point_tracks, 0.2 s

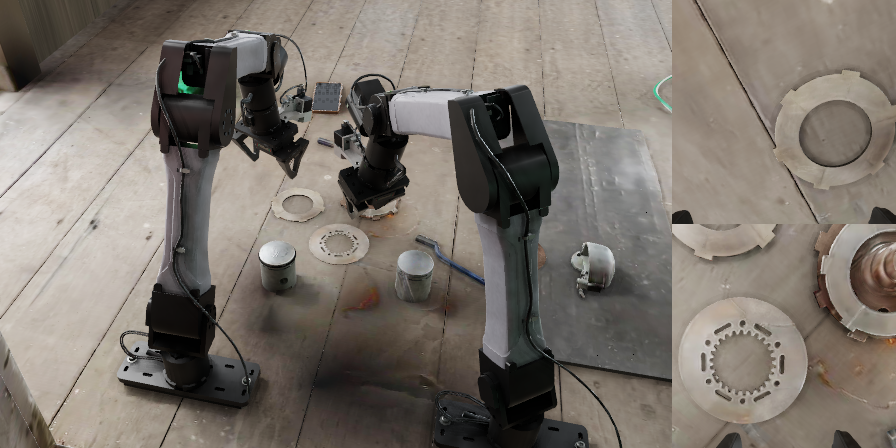R 49 -29 1114, -16 54 83, 87 -32 38, 47. L -117 -115 1210, 10 67 73, 79 40 -47, 91. Camera 787, 0 -76 -66
0: (379.7, 164.4, 1.015)
1: (347.8, 213.1, 1.102)
2: (380.6, 201.0, 1.127)
10: (262.3, 111.6, 1.122)
11: (296.3, 173.5, 1.184)
12: (252.4, 152.4, 1.236)

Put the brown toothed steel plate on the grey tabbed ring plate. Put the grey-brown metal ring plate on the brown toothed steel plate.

0: (379.4, 164.5, 1.015)
1: (347.8, 213.1, 1.102)
2: (380.2, 201.0, 1.127)
10: (262.8, 112.5, 1.124)
11: (296.1, 173.7, 1.187)
12: (253.5, 153.2, 1.237)
